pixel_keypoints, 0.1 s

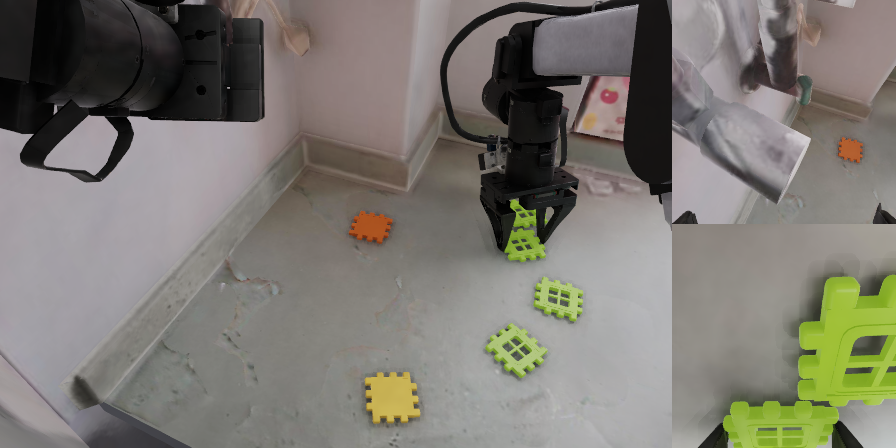R 251 18 657, 10 86 49, 97 -19 12, 54. L -113 -112 374, 6 -20 98, 100 3 -5, 92. Camera 494, -2 -71 -70

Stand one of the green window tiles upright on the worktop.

R693378479657510489704495490 L273248500
